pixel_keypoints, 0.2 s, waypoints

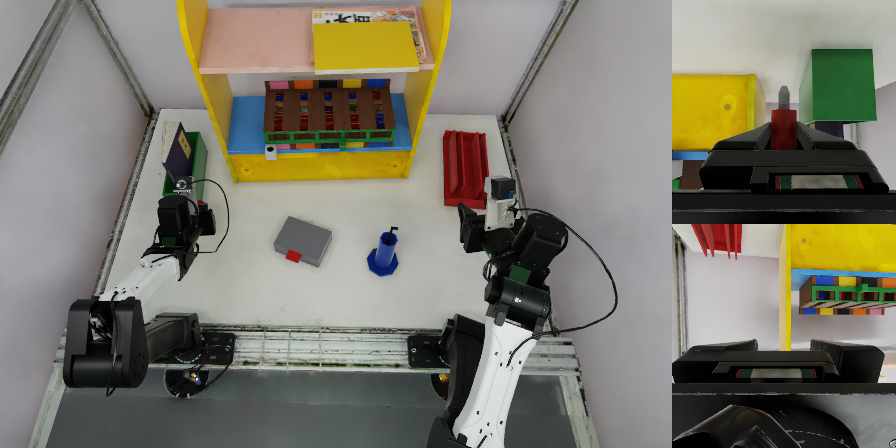R 272 -33 778, -16 -65 74, -99 13 -9, 50. L -342 -41 1007, -5 -47 88, -100 4 -4, 22. Camera 969, 1 -49 -87

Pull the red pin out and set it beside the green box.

R667538501655471500621478501 L356526548364489543377490541
